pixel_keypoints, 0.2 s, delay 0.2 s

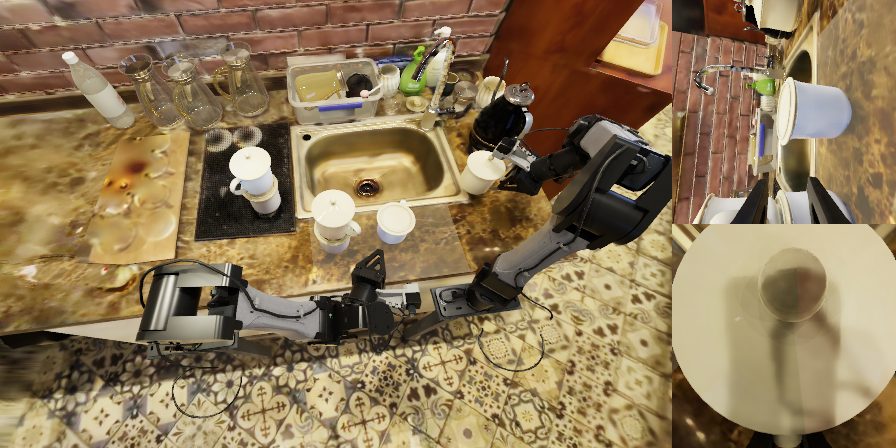R 454 -109 788, -36 19 92, 59 -71 38, 16. L 101 81 674, 42 -70 58, 9 67 74, 30. Camera 761, -1 -45 -89

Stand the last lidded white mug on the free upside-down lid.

R695407367644446381646437377 L524617479545562484544539477
